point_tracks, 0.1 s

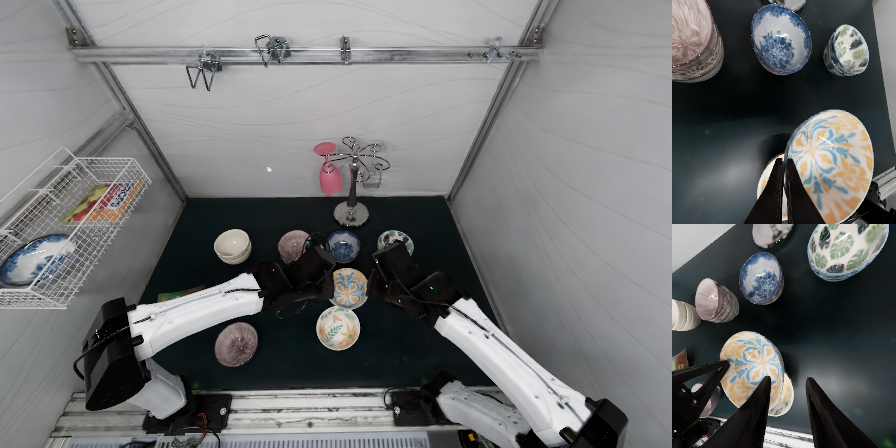R 106 162 672, -22 15 96, 93 33 16, 39. L -26 168 710, 36 19 91, 93 -12 -34, 5. Camera 798, 0 -64 -76
0: (397.3, 290.5, 0.556)
1: (366.4, 282.8, 0.667)
2: (387.0, 289.4, 0.677)
10: (306.0, 286.6, 0.600)
11: (330.6, 284.9, 0.706)
12: (322.2, 285.3, 0.714)

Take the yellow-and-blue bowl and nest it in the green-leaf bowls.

0: (389.2, 294.3, 0.580)
1: (360.2, 284.4, 0.691)
2: (380.2, 290.6, 0.702)
10: (305.8, 287.0, 0.602)
11: (329.5, 285.5, 0.708)
12: (322.8, 285.8, 0.715)
